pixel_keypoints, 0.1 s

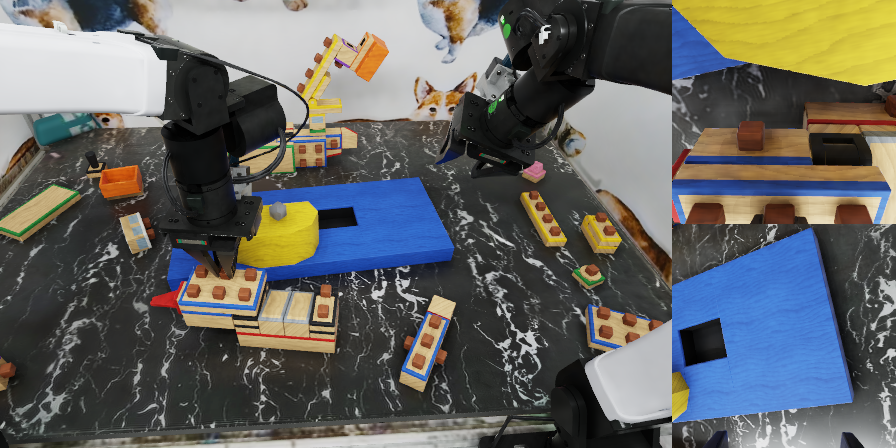R 168 -83 585, -32 33 89, 92 33 21, 51. L -140 54 541, 1 76 64, 100 5 -7, 13. Camera 505, 0 -74 -67

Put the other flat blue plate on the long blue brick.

R684336500599394499645424501 L370458516394574512379572510
